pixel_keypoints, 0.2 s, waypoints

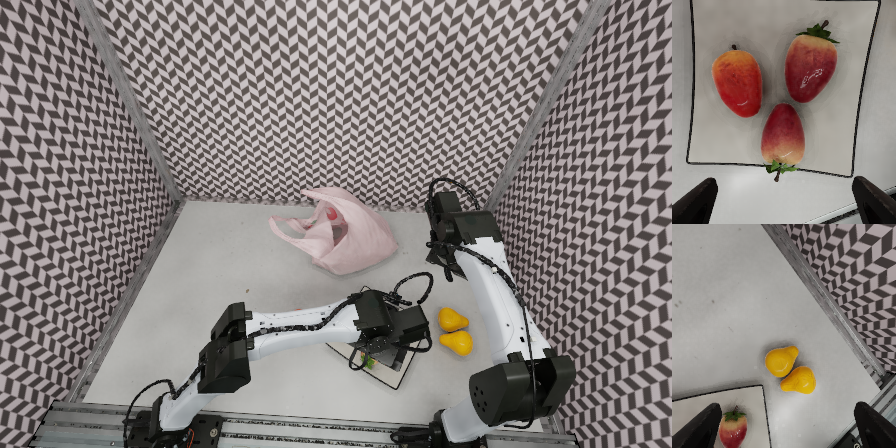R 295 101 745, 45 36 81, 74 35 -57, 92. L 94 286 766, 12 41 90, 88 37 -28, 92. Camera 881, 2 -66 -75

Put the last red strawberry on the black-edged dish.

R619542500603549502653582497 L537670479561695480514659483
